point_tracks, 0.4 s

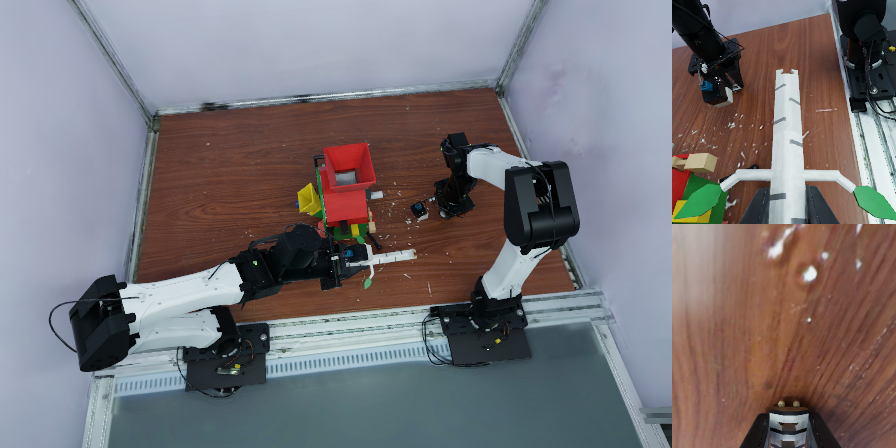R 301 -34 1045, 1 46 89, -35 -83 43, 20. L 53 81 824, 85 -2 53, 16 96 -22, 20. Camera 936, -2 -46 -89
0: (458.3, 187.8, 0.938)
1: (449.9, 217.6, 1.036)
2: (442.9, 205.7, 1.053)
10: (311.2, 265.8, 0.761)
11: (362.1, 270.7, 0.820)
12: (359.0, 252.6, 0.829)

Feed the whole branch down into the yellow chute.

0: (458.2, 187.8, 0.938)
1: (449.4, 216.8, 1.037)
2: (443.3, 206.4, 1.052)
10: (320.3, 267.4, 0.810)
11: (369.8, 269.4, 0.861)
12: (367.4, 257.8, 0.869)
